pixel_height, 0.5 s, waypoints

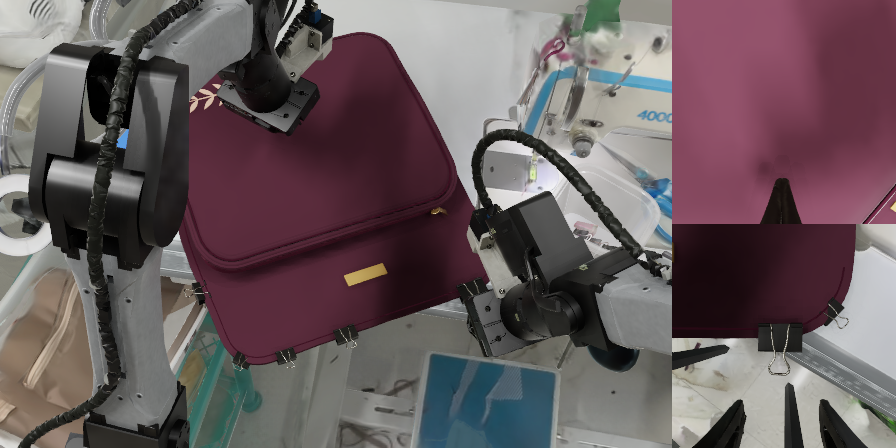R 177 789 427, -16 90 40, 93 1 36, 53. L -61 719 652, 19 94 27, 82 0 -57, 0. Camera 821, 0 82 58, 100 0 0

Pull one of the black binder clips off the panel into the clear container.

R474297011503501500501 L286125102500500500501
